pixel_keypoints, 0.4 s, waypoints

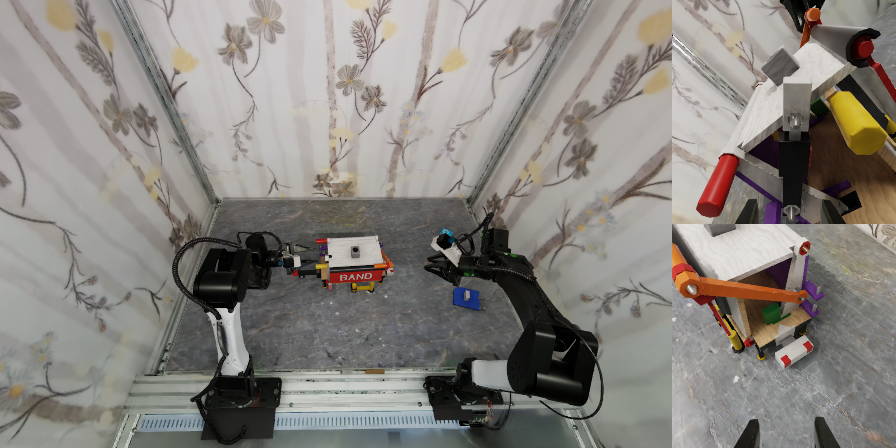R 287 122 835, -72 5 69, 49 -67 55, 30. L -75 102 903, 99 -7 10, 7 100 5, 35. Camera 893, 1 -64 -77

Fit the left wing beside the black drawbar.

R635563500591569500596550500 L438552493476562492475534491
